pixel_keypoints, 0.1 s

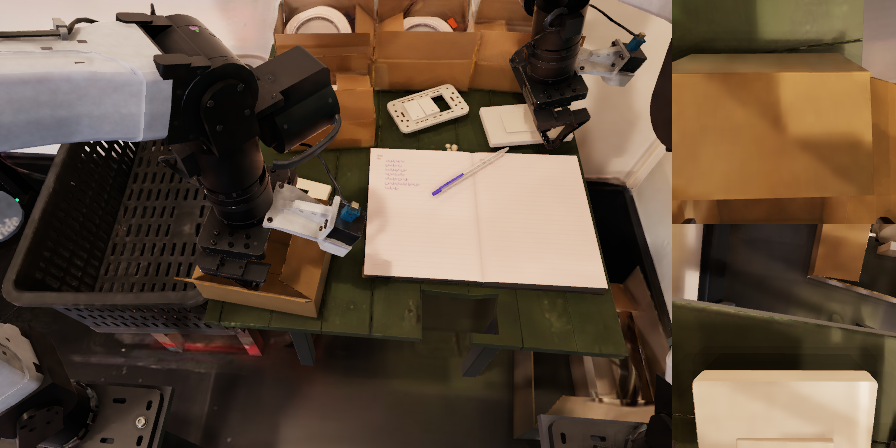R 302 -157 694, 24 50 83, 7 84 -53, 95. L -83 29 530, 5 54 84, -21 83 -52, 81. Camera 550, -4 -52 -85

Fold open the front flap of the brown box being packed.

R717245504694303504719386503 L401429521418577525426477513
